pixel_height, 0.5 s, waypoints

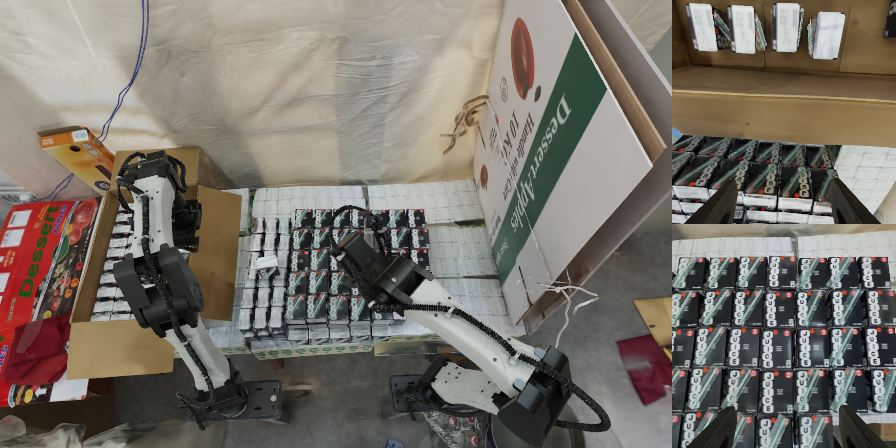R 75 770 335, 0 80 60, 100 -1 1, 67. L -346 826 425, 1 100 -3, -10 3 99, 61. Camera 967, 0 87 49, 100 0 0

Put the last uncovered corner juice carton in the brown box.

R377268191495496500501 L217245175501493500501
